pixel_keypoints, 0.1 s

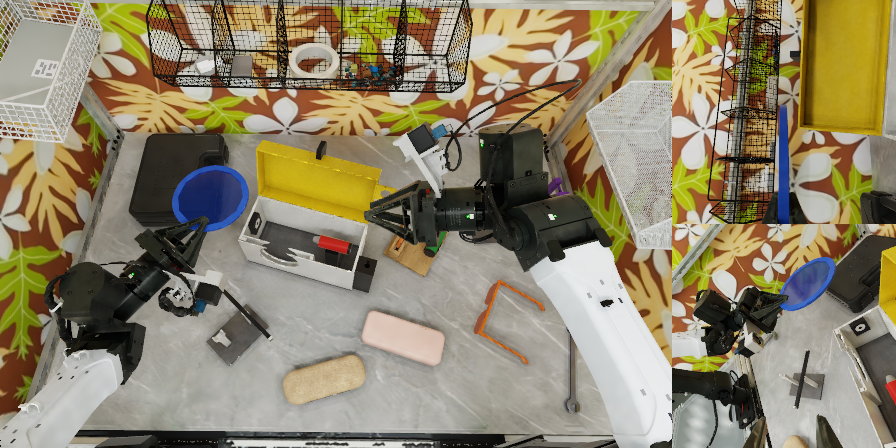R 55 -15 556, -93 3 36, 33 -35 88, 30. L -221 1 656, 63 -70 34, 3 46 89, 5. Camera 834, 1 -46 -89

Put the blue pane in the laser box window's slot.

R629470493534486479543472492 L314581455372495435368488438
